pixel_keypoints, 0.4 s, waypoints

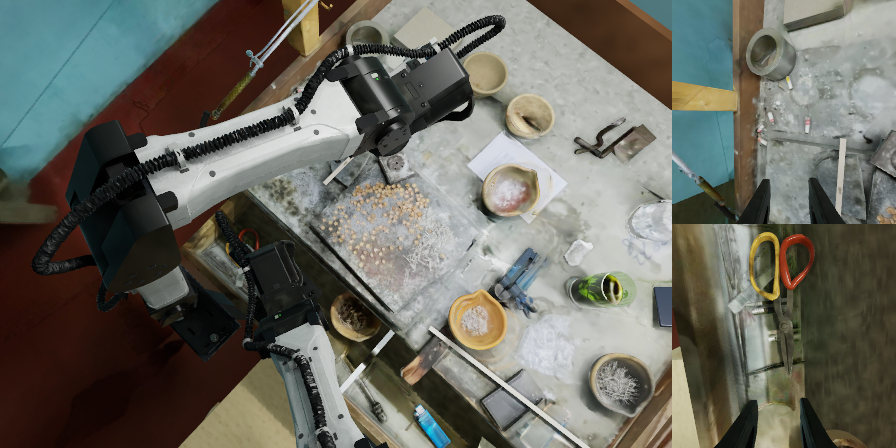R -98 119 756, -22 -3 97, 72 -68 14, 30. L 39 -178 638, -8 -41 91, 68 65 35, 27. Camera 740, 2 -22 -97

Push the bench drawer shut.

R441754437430728452456696449 L539342497535336496517304499
